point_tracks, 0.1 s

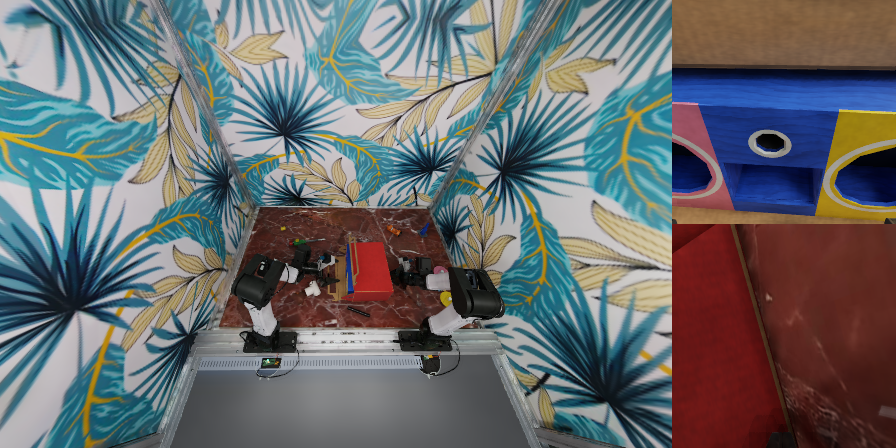R 245 251 921, -74 5 67, 49 73 48, 0. L 3 215 867, 95 16 27, 5 77 -63, 92. Camera 890, 2 -63 -78
0: (410.6, 278.8, 0.840)
1: (385.3, 274.1, 0.916)
2: (386.8, 276.5, 0.926)
10: (310.9, 268.2, 0.834)
11: (337.3, 282.4, 0.831)
12: (335.9, 259.8, 0.902)

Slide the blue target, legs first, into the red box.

0: (410.6, 278.7, 0.840)
1: (385.3, 274.1, 0.916)
2: (386.8, 276.5, 0.926)
10: (311.4, 268.7, 0.835)
11: (338.1, 282.0, 0.831)
12: (335.5, 261.1, 0.910)
